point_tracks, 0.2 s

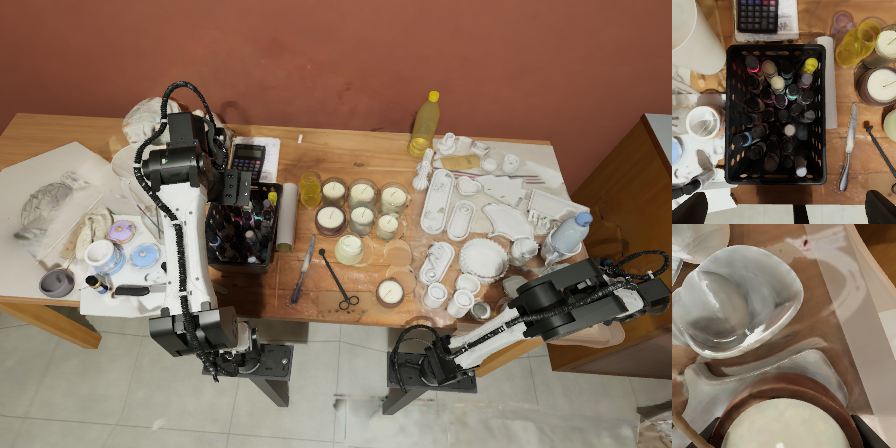R 614 198 976, 16 13 98, 91 35 -20, 72. L -237 -68 808, 2 7 100, 100 6 -2, 94. Camera 968, 1 -52 -85
0: (599.7, 304.9, 0.858)
1: (557.1, 294.3, 0.985)
2: (594.6, 308.4, 0.966)
10: (203.7, 181.9, 0.688)
11: (250.9, 193.4, 0.807)
12: (197.6, 190.4, 0.809)

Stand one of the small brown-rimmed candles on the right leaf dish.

0: (597.6, 306.3, 0.864)
1: (556.5, 296.0, 0.990)
2: (591.5, 309.2, 0.973)
